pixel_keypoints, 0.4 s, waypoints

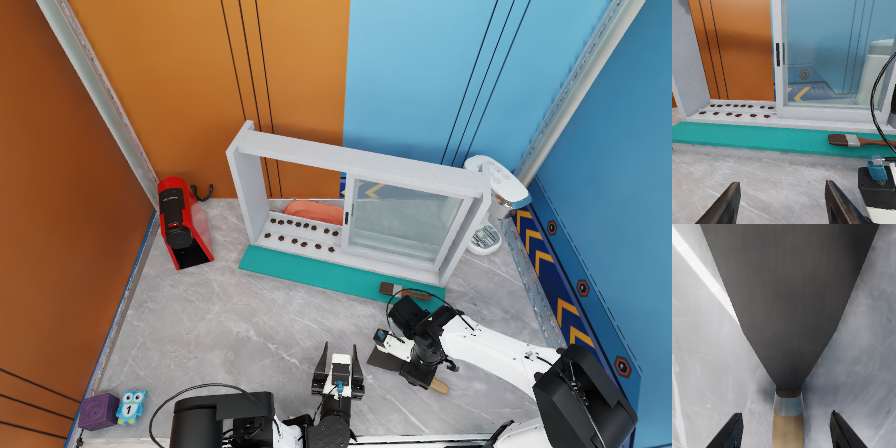R 191 348 841, 0 64 77, 50 -67 55, 55. L 9 264 747, 9 -78 62, 99 11 -1, 54. Camera 901, 3 -62 -78

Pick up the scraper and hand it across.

R588694517571743513585698517 L499781500521689500488684500
